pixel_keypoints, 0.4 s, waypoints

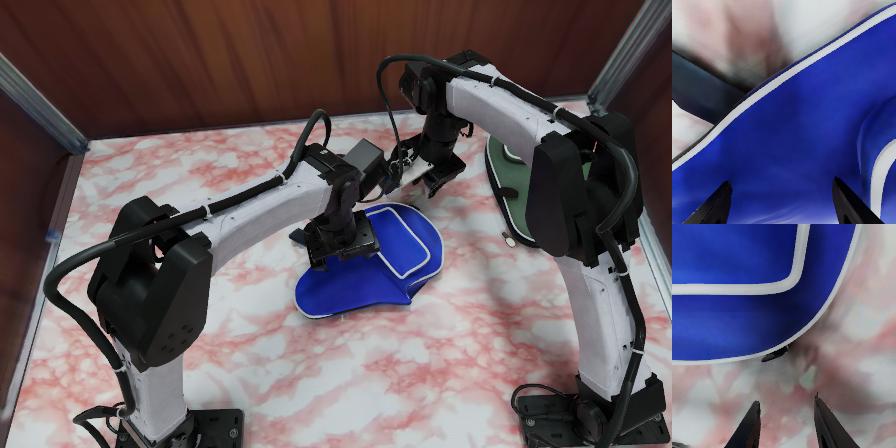R 165 -70 779, -3 55 83, -54 -71 45, 35. L 17 63 728, 15 52 84, 96 -29 0, 69. Camera 729, -9 -44 -89

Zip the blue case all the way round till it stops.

R605352460596441466576408467 L500512514534557511483577507
